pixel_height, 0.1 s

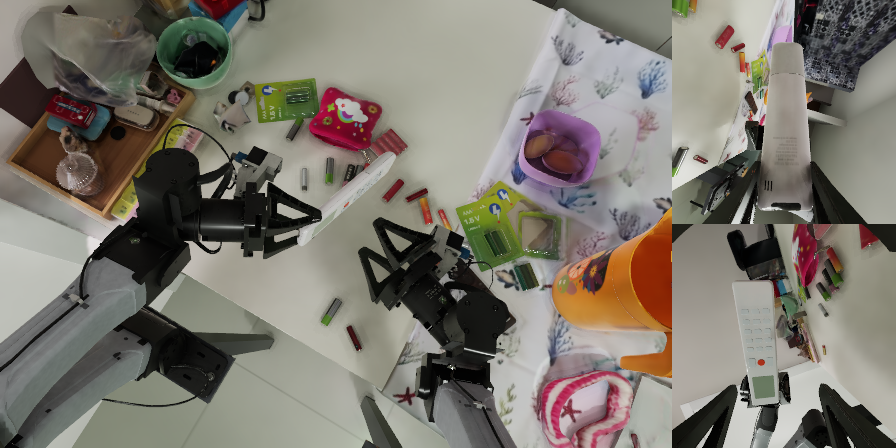R 52 612 136, -64 11 76, -19 94 -29, 85. L -38 571 151, 98 21 1, 20 -96 22, 48. Camera 758, 0 97 26, 100 0 0

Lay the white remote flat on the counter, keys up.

R385227165506507500499 L310224187500500500456
